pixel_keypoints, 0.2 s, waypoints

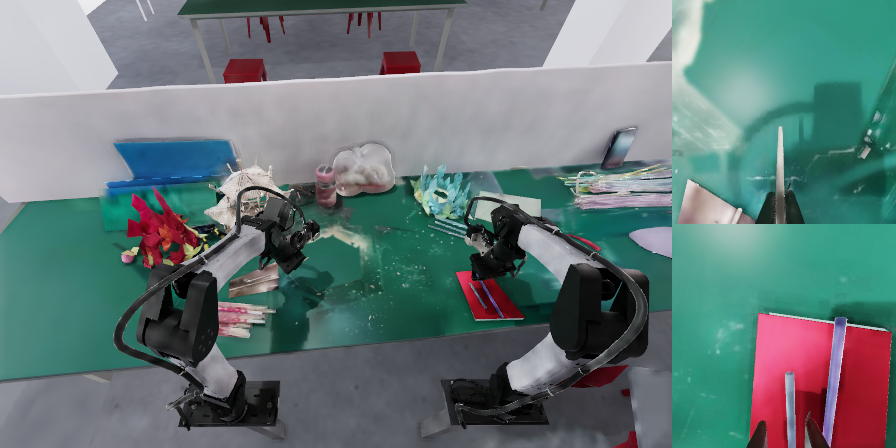R 399 147 850, -6 55 83, 97 -16 17, 19. L -110 108 862, 30 39 87, 65 58 -49, 3. Camera 825, -1 -63 -78

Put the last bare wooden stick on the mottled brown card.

R665541483636572488651567488 L418544500443570496440564493
